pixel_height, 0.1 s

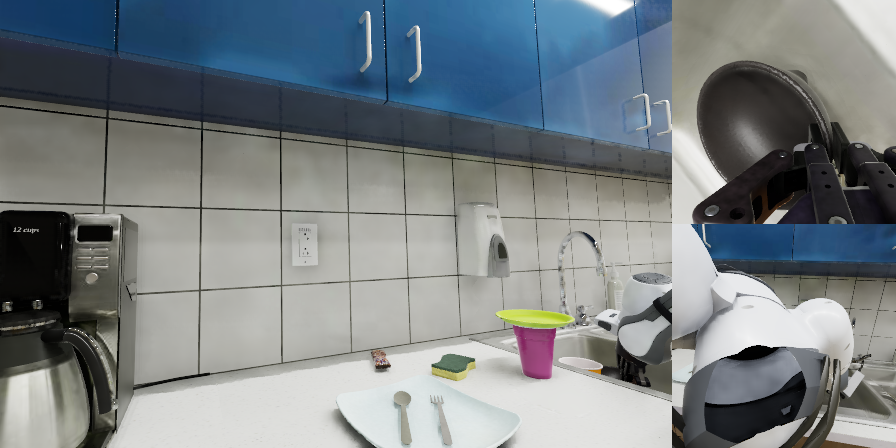R 770 373 921, 15 88 46, -32 48 -82, 12. Camera 417, 0 -8 100, 100 2 0

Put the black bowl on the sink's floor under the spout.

R622382051502497499488
